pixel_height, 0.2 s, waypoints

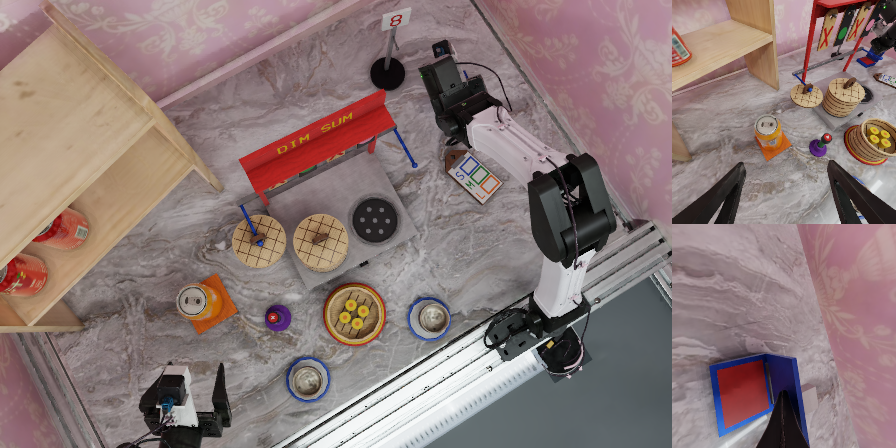R 257 1076 463, 31 76 57, 87 -47 16, 0. L -217 904 -67, 2 51 86, 100 0 -3, 76. Camera 1144, 0 98 18, 100 0 0

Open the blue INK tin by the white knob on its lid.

R469091075500497502500 L195372240500500500501
